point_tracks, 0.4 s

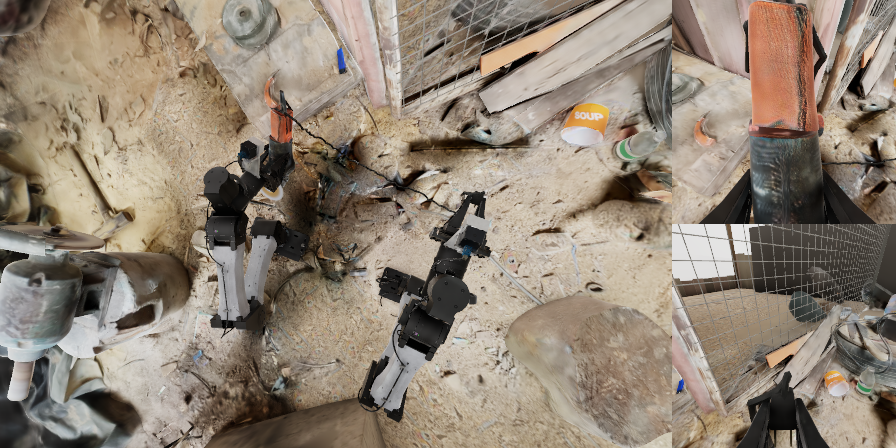R 254 -40 622, 37 -93 2, 92 36 -17, 21. L -148 -184 873, 56 -76 32, 83 51 -24, 52. Camera 1091, -18 -1 -98
0: (450.9, 263.2, 0.620)
1: (463.9, 198.2, 0.626)
2: (486.1, 206.1, 0.619)
10: (247.8, 186.3, 0.834)
11: (289.2, 158.9, 0.865)
12: (267.1, 145.9, 0.882)

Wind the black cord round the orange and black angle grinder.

0: (419.8, 246.5, 0.621)
1: (413.5, 182.0, 0.635)
2: (424.6, 181.7, 0.632)
10: (254.2, 191.9, 0.837)
11: (283.3, 156.4, 0.874)
12: (272.9, 152.2, 0.880)
